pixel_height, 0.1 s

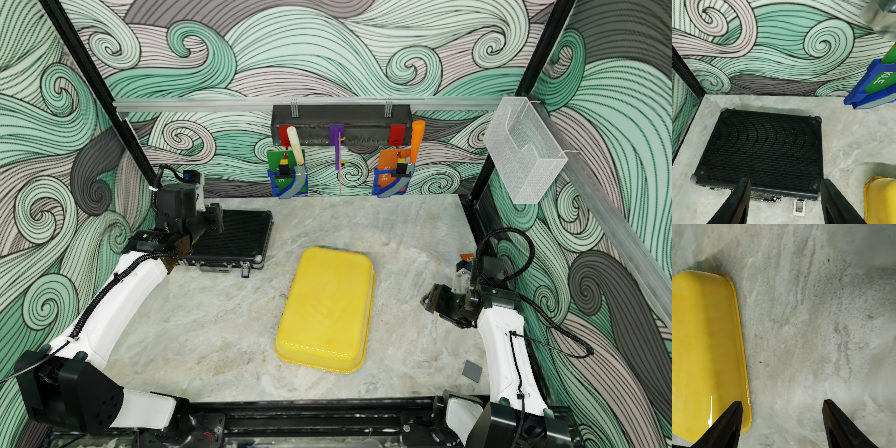R 246 772 376, -31 85 43, 86 44 -25, 55. L -319 613 556, -6 52 85, 100 2 5, 48. Camera 908, 0 77 64, 100 0 0

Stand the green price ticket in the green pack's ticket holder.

R457338092468504481505 L193229279510505499501
